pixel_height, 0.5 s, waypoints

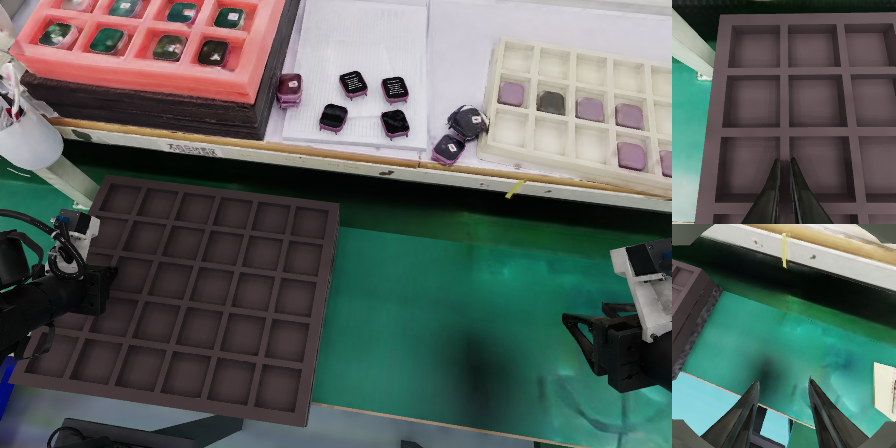R 310 451 75, -12 82 56, 98 1 20, 50. L -376 584 169, 6 83 55, 99 1 -13, 10. Camera 699, 0 92 40, 100 0 0

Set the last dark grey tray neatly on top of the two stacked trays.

R591317248500500500501 L110273111503503497490
